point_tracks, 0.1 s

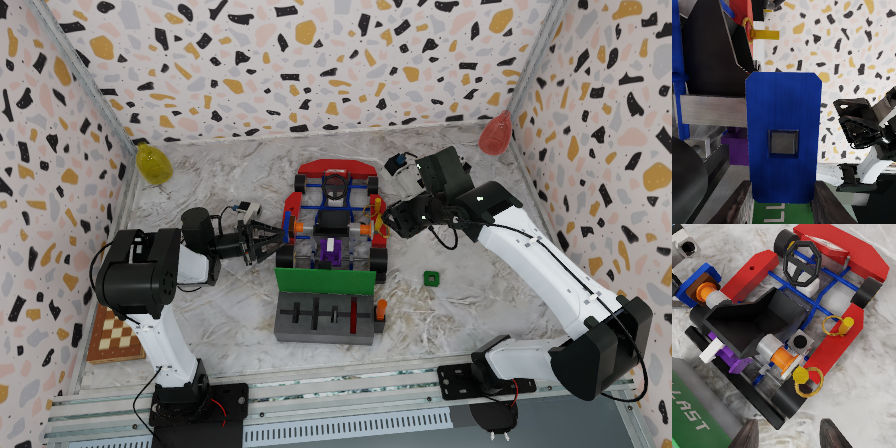R 118 -19 825, -46 5 89, 77 -46 43, 38. L -128 33 926, 98 -14 12, 2 -58 -82, 36. Camera 910, -2 -54 -84
0: (432.5, 209.6, 0.718)
1: (383.0, 221.0, 0.812)
2: (403.1, 208.2, 0.837)
10: (227.7, 246.0, 0.911)
11: (279.4, 231.4, 0.903)
12: (281.7, 244.7, 0.949)

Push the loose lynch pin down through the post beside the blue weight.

0: (436.2, 186.9, 0.748)
1: (381.0, 201.4, 0.825)
2: (395.2, 185.3, 0.855)
10: (227.5, 245.8, 0.911)
11: (279.4, 232.6, 0.908)
12: (281.2, 243.2, 0.944)
